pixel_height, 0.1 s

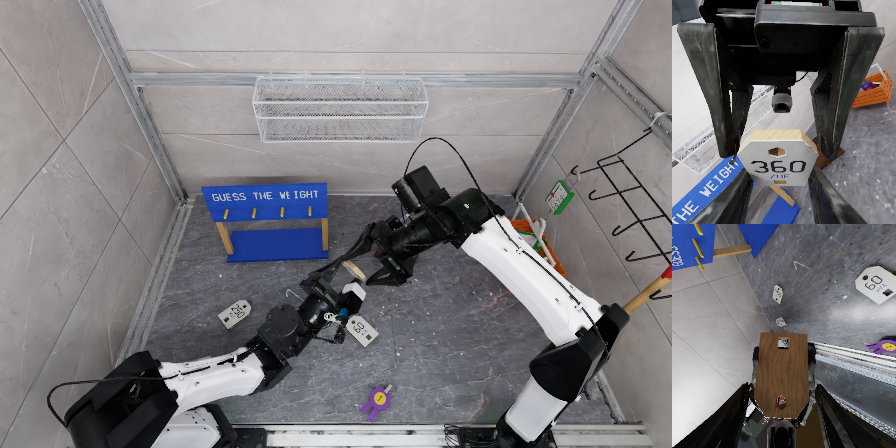R 52 588 381, -73 68 -7, 65 66 -38, 64. L 30 620 396, 62 -16 77, 66 64 -39, 51. Camera 891, 1 77 64, 100 -1 0

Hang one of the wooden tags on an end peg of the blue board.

R368264315499500500501 L349270271500500500459
